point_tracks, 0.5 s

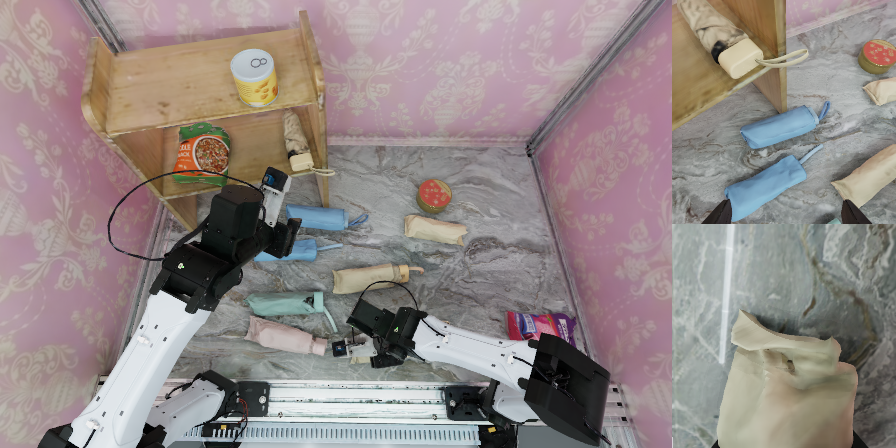R 95 299 824, -14 46 88, -16 -88 44, 49. L -103 -14 667, 32 -33 89, 90 39 -18, 62. Camera 894, 0 -43 -90
0: (389.0, 339.4, 0.719)
1: (378.3, 362.9, 0.809)
2: (372.4, 333.0, 0.839)
10: (249.6, 239.6, 0.560)
11: (301.8, 225.1, 0.659)
12: (264.9, 209.0, 0.674)

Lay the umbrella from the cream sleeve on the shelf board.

0: (394.4, 308.1, 0.624)
1: (375.1, 328.7, 0.722)
2: (377.3, 307.0, 0.742)
10: (249.6, 239.6, 0.560)
11: (301.7, 225.1, 0.659)
12: (264.9, 209.0, 0.674)
